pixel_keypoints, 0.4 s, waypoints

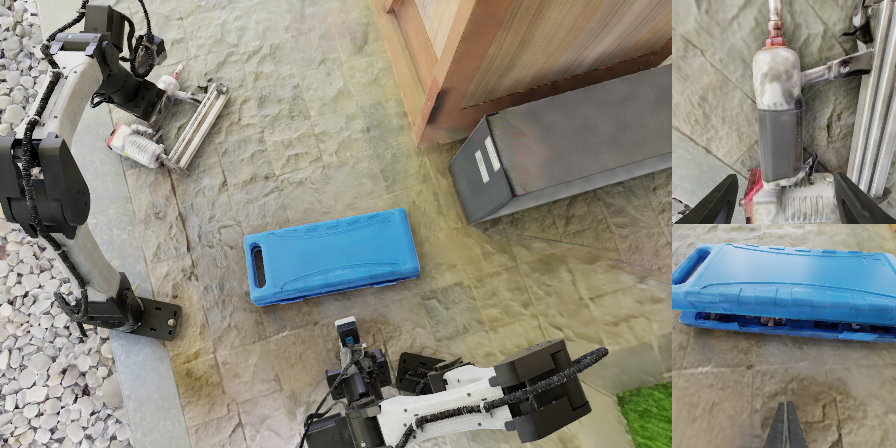R 22 206 1015, -19 -56 81, 97 -26 4, 0. L -374 -232 1128, 7 12 99, 89 44 -12, 70. Camera 1136, 0 -21 -98

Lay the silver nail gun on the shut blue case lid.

L294302555339346550299317549
